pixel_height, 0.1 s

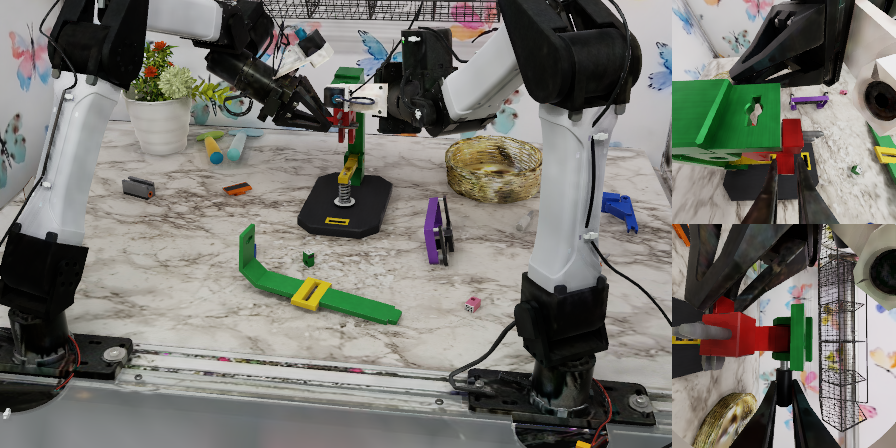R 65 409 1164, -31 23 92, 5 -97 26, 15. L -18 449 1150, 85 49 -17, -22 4 -97, 16. Camera 617, 0 48 88, 100 0 0

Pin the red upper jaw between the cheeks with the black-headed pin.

R378093207500500501485 L325120168500500500484
